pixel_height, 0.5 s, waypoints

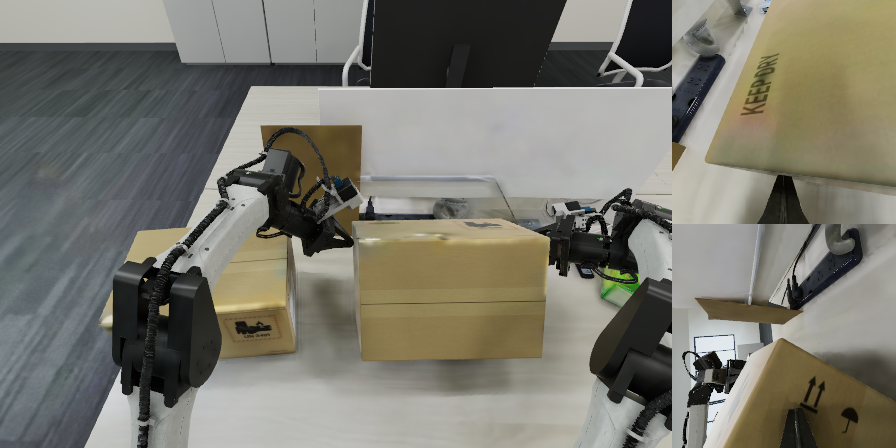R 349 519 472, -78 33 53, 33 94 -10, 0. L 16 519 469, 80 59 8, 18 -12 -98, 0. Camera 693, -1 71 71, 100 1 0

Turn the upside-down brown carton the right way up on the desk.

R529263224482509524500 L368265237507515488500
